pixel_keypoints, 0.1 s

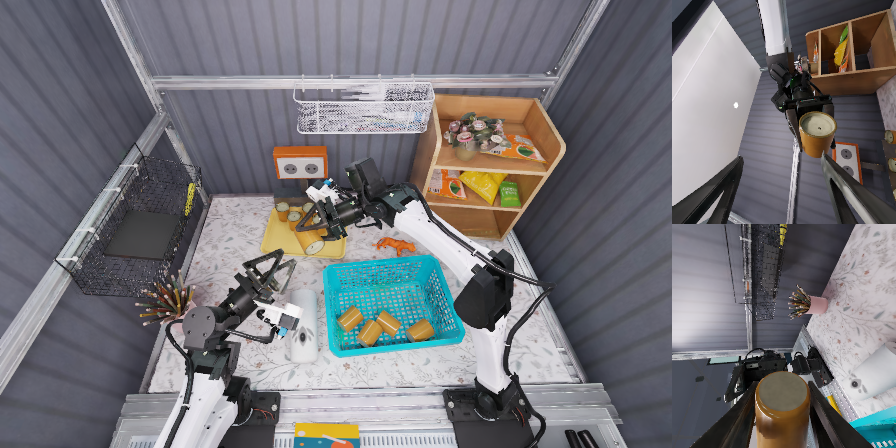R -73 19 701, -91 41 4, 23 44 87, 49. L -106 75 623, 70 -69 16, 14 35 93, 78. Camera 873, -1 -63 -77

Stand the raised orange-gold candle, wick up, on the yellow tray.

R515471470464499485466505434 L409616515457561514445544527
